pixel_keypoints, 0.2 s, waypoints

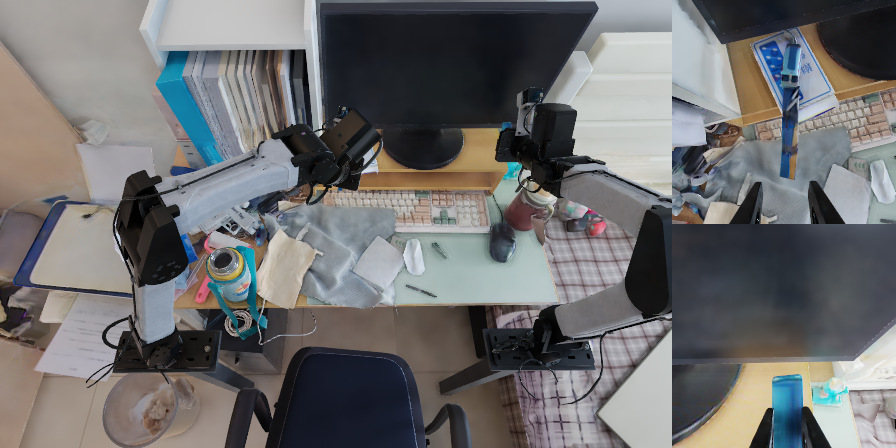R 391 -200 872, 1 -47 88, 100 1 -1, 20. L 10 -114 809, 14 -12 98, 97 22 -11, 33. Camera 895, -1 -48 -88

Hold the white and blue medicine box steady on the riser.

R688401539657383539671383540 L496415495520421494493412496
